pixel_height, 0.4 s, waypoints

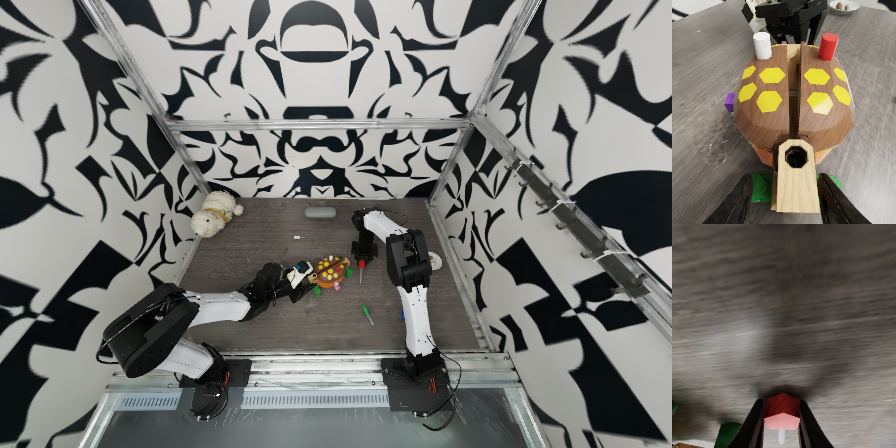R 113 786 424, -3 97 -25, 99 0 -12, 23. L -91 741 328, 73 50 46, 53 0 -85, 46. Camera 801, 0 78 63, 100 -1 0

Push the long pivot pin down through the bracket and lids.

R373258058500500500477 L310280060500500500501
